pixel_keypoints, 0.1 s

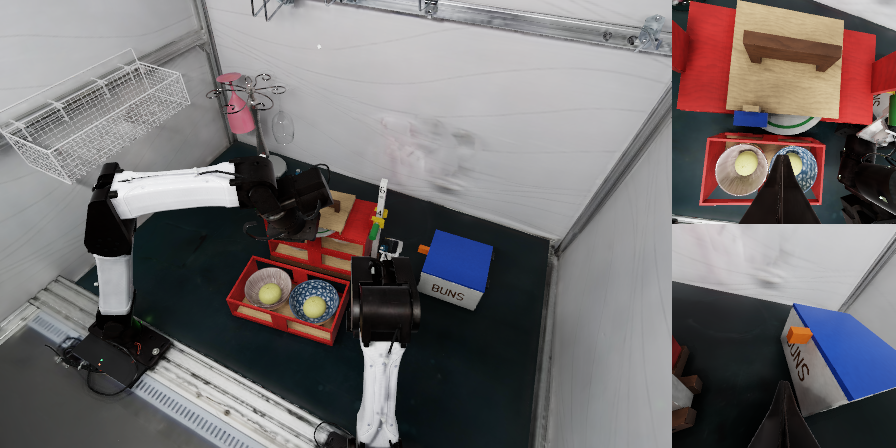R 178 115 934, 64 -34 68, 76 20 -61, 0. L -71 22 821, 21 29 93, 97 9 -24, 0. Camera 817, 0 -68 -73

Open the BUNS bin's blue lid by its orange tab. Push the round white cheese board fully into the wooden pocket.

R544597512568564508575567507 L455493508473522507465519506
